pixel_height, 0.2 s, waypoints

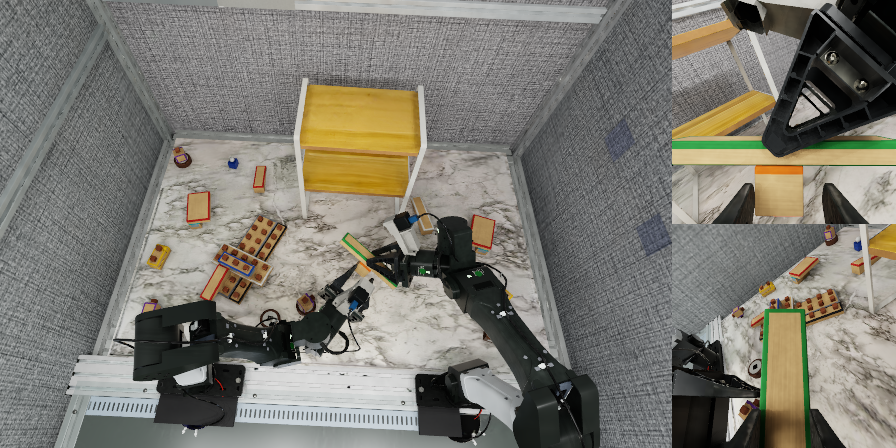R 100 767 331, -90 37 24, 41 46 79, 31. L 72 788 299, 58 1 81, 77 32 -55, 45. Camera 981, 2 88 48, 100 -2 0

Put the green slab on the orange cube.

R383250182507516481469 L350277196495496510501
